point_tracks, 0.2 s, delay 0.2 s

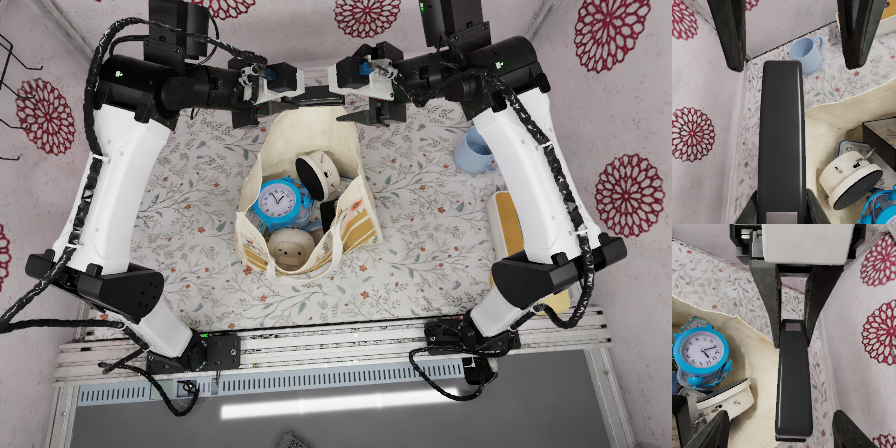R 11 -198 550, -83 -1 55, -8 -99 -13, 62. L -76 -207 583, 76 -12 64, 4 99 15, 24. Camera 845, -1 -33 -94
0: (417.8, 79.4, 0.484)
1: (345.2, 123.3, 0.556)
2: (341.4, 68.1, 0.545)
10: (218.5, 89.3, 0.507)
11: (290.4, 111.9, 0.587)
12: (288.9, 83.7, 0.580)

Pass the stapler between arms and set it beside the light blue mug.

0: (407.6, 79.0, 0.493)
1: (337.6, 120.0, 0.567)
2: (335.2, 65.6, 0.555)
10: (218.5, 89.3, 0.507)
11: (290.0, 104.2, 0.585)
12: (289.3, 91.5, 0.582)
